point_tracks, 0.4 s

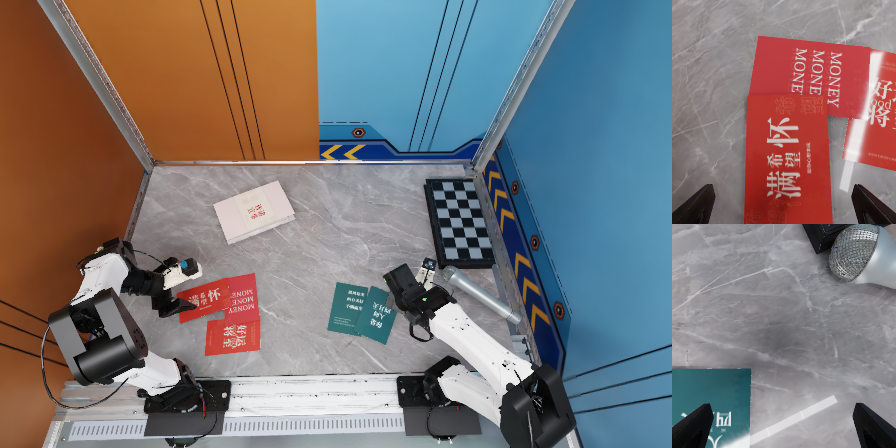R 210 201 960, 21 9 97, 92 31 -23, 93. L -388 175 961, 52 29 80, 32 80 -50, 94. Camera 991, 2 -53 -85
0: (416.0, 306.3, 0.843)
1: (395.2, 292.8, 0.972)
2: (436.8, 308.1, 0.947)
10: (146.5, 282.9, 0.865)
11: (191.8, 310.3, 0.932)
12: (186.7, 271.7, 0.989)

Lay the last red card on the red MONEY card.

0: (415.7, 305.4, 0.841)
1: (393.3, 290.9, 0.970)
2: (435.0, 307.0, 0.948)
10: (146.5, 282.8, 0.865)
11: (191.8, 310.2, 0.932)
12: (186.7, 271.6, 0.989)
